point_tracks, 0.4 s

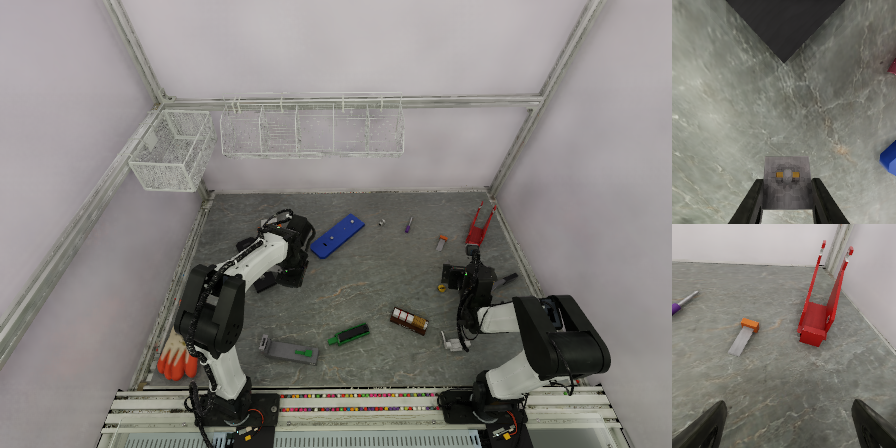R 400 126 940, 26 -44 86, 96 6 -26, 92. L -119 167 915, 4 54 84, 23 -82 52, 33. Camera 881, -1 -63 -78
0: (469.2, 288.9, 0.837)
1: (445.8, 263.0, 0.955)
2: (484.4, 266.5, 0.926)
10: (290.2, 262.3, 0.814)
11: (299.3, 271.4, 0.928)
12: (294.0, 287.7, 0.901)

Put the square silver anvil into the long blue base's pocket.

0: (469.2, 288.9, 0.837)
1: (445.8, 263.0, 0.955)
2: (484.4, 266.5, 0.925)
10: (317.2, 260.4, 0.822)
11: (308.5, 267.7, 0.932)
12: (305.8, 273.5, 0.923)
